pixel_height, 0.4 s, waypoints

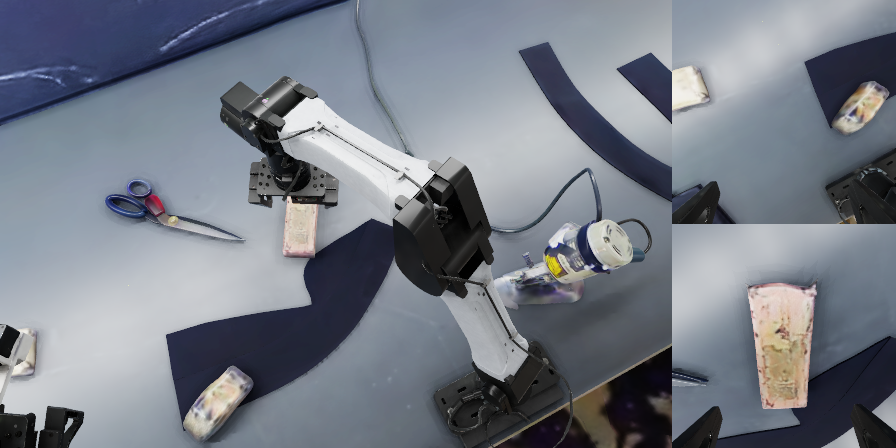R -64 706 337, 2 100 -2, 100 -3 -5, 93. L -347 578 2, 3 95 30, 100 -1 -8, 94. Camera 801, 0 92 39, 100 0 0

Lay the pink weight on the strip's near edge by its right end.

R301219020500500502501 L035417223500500500501
